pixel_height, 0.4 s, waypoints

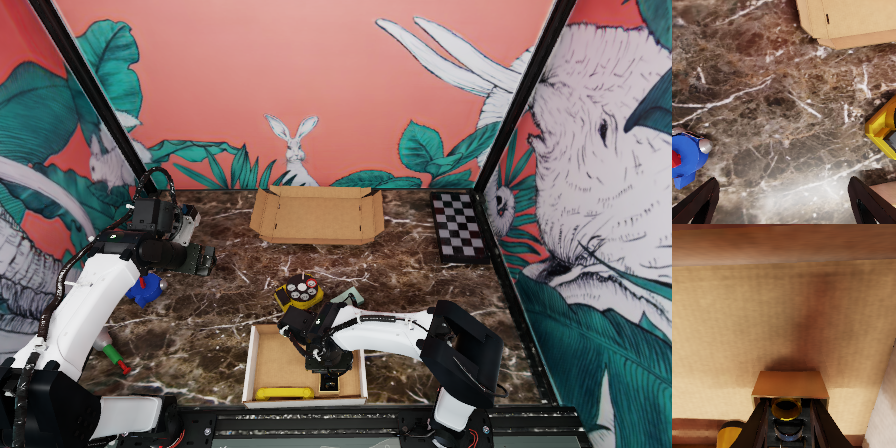R -13 837 260, 0 100 5, 100 0 2, 28. L -333 677 452, 7 87 49, 99 1 -16, 95. Camera 870, 0 77 64, 100 0 0

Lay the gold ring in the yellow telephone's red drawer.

R328364031500500501501 L195259192500500500501
